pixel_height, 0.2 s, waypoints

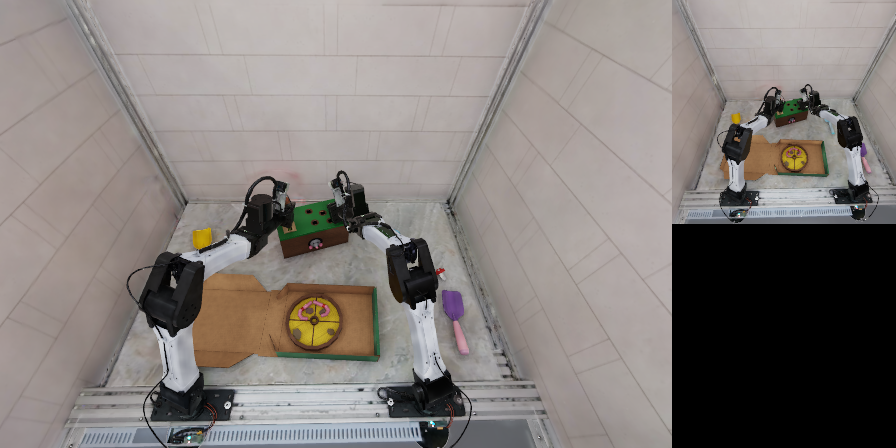R -5 760 730, -47 47 74, -85 -2 -53, 33. L -154 698 676, 33 30 89, -93 -5 36, 29. Camera 893, 1 77 64, 100 -1 0

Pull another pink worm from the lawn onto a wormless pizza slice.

R333204132504499501501 L289204195500500500501
